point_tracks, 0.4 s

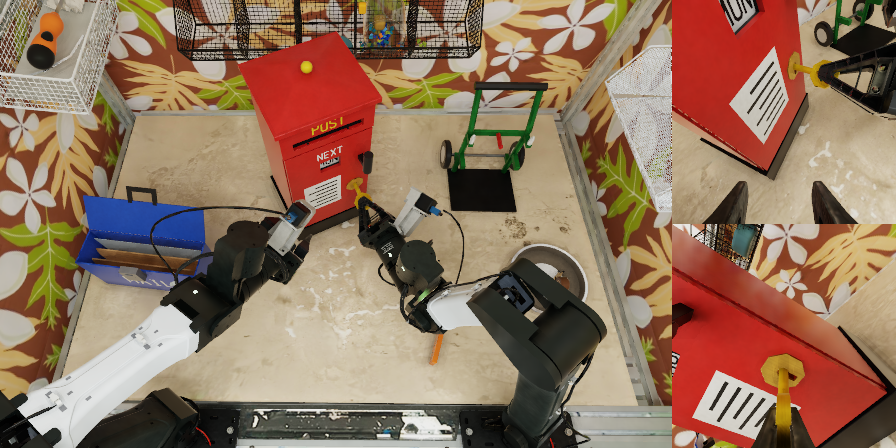R 57 -40 812, -44 -80 41, 49 17 86, 8. L -71 13 752, 45 -44 78, 77 63 -9, 45. Camera 855, -2 -45 -89
0: (395.5, 254.5, 0.763)
1: (362.1, 202.0, 0.800)
2: (368.1, 205.0, 0.824)
10: (257.7, 265.8, 0.658)
11: (310.9, 242.6, 0.749)
12: (283.3, 219.9, 0.754)

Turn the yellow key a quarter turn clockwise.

0: (396.3, 253.8, 0.761)
1: (366.7, 199.9, 0.802)
2: (365.0, 206.1, 0.821)
10: (257.8, 265.9, 0.658)
11: (310.9, 242.6, 0.749)
12: (283.4, 220.0, 0.754)
